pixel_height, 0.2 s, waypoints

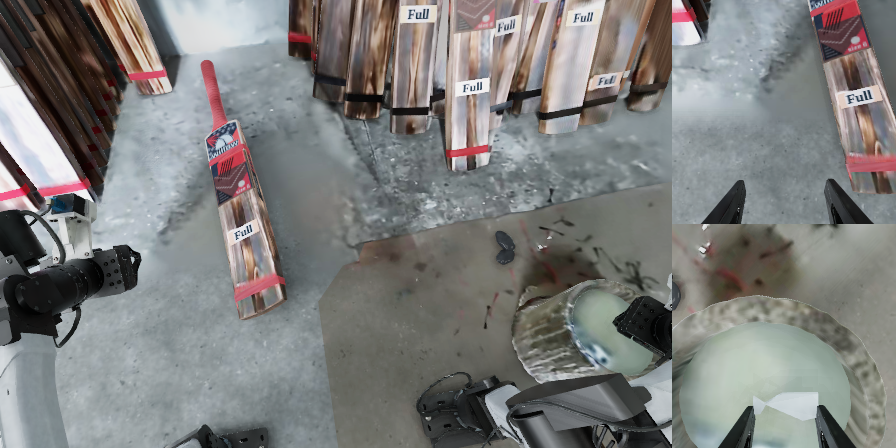R 508 598 102, 19 96 22, 79 -2 -61, 45. L -360 526 198, -10 82 56, 98 0 17, 58. Camera 783, 0 89 45, 100 0 0

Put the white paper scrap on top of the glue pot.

R643326194501498497496 L117262257500500500499
